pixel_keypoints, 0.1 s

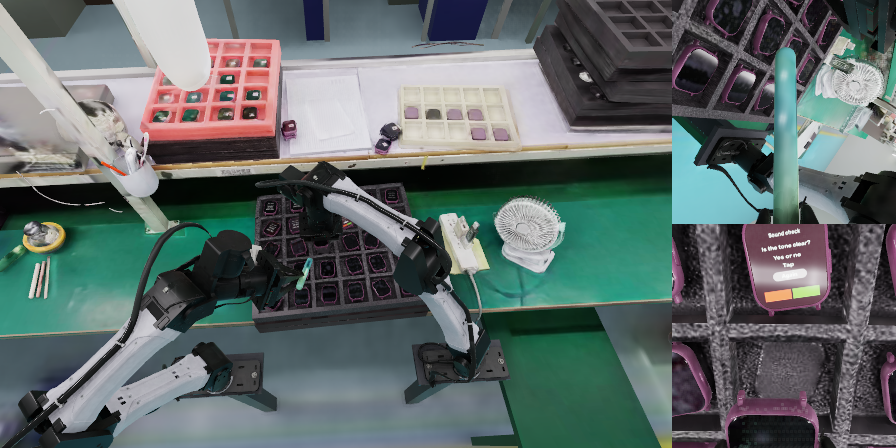R -38 41 906, -1 49 87, 99 -8 6, 38. L -81 110 732, 73 2 68, 35 -87 -35, 11. Camera 934, -2 -53 -85

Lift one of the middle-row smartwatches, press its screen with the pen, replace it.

R484490515478527514495524512 L408585487462569487460580483
